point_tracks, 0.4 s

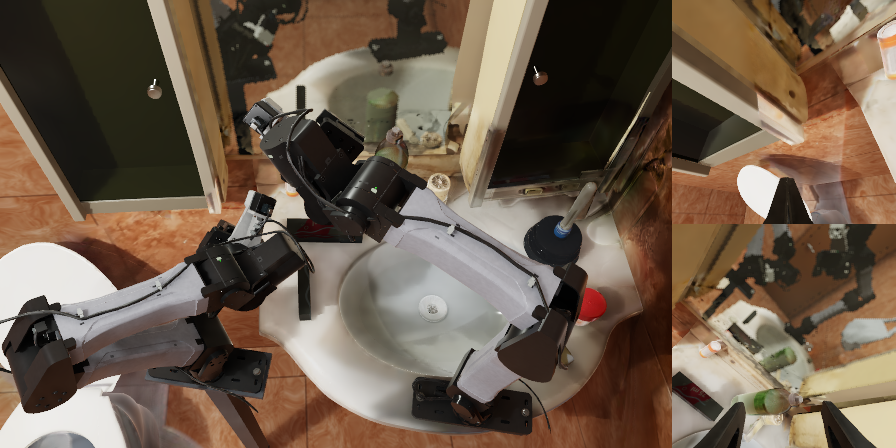R -25 -129 849, -9 -56 83, 62 -68 -39, 57. L -195 4 1027, -34 -53 77, 76 33 56, 0. Camera 1051, 0 -50 -87
0: (324.3, 174.7, 0.750)
1: (302.1, 153.5, 0.864)
2: (334.9, 113.2, 0.834)
10: (237.5, 267.7, 0.934)
11: (227.8, 228.4, 1.033)
12: (217.8, 224.6, 1.022)

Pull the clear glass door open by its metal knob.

0: (249.0, 182.1, 0.741)
1: (233.4, 141.4, 0.841)
2: (239.6, 102.6, 0.796)
10: (236.1, 267.5, 0.933)
11: (224.3, 225.4, 1.027)
12: (214.2, 222.0, 1.015)
